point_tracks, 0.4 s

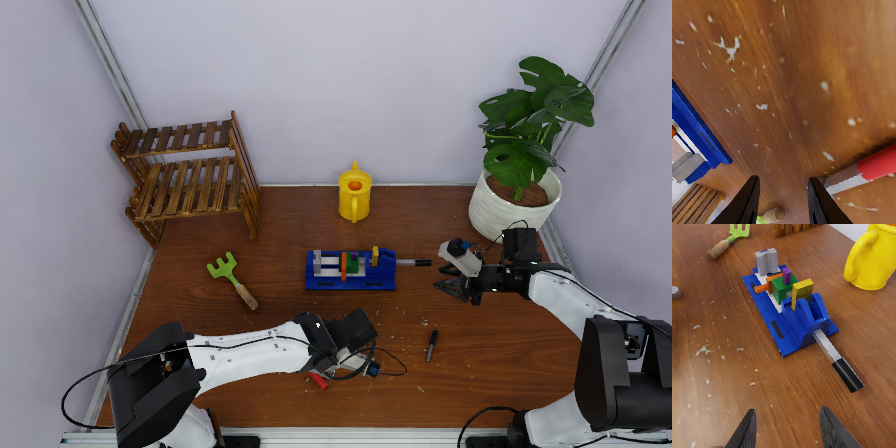R 241 124 864, -75 9 66, 42 -70 57, 44. L -20 267 836, 1 22 97, -38 90 -20, 35. Camera 882, -1 -63 -78
0: (494.8, 278.5, 0.786)
1: (437.4, 289.3, 0.846)
2: (444.6, 267.4, 0.883)
10: (325.1, 350.0, 0.719)
11: (322.3, 356.7, 0.830)
12: (331.9, 332.6, 0.841)

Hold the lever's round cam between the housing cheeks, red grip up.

0: (494.7, 278.5, 0.786)
1: (437.4, 289.3, 0.846)
2: (444.6, 267.3, 0.883)
10: (323.0, 357.9, 0.703)
11: (313.8, 374.9, 0.801)
12: (330.9, 354.2, 0.821)
